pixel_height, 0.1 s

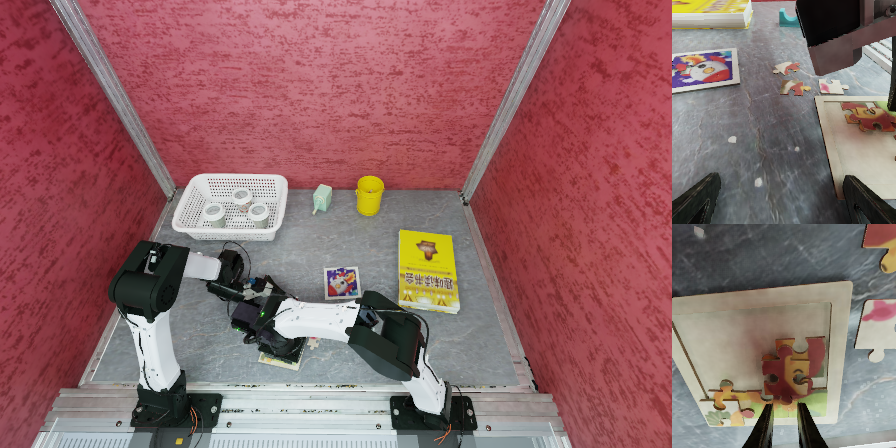R -124 842 246, -2 100 0, 96 2 -27, 17. L -168 851 378, 89 40 -20, -21 -1 -98, 93. Camera 866, 1 78 63, 100 -1 0

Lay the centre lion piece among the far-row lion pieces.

R286355014499500497499 L275309004504501505501
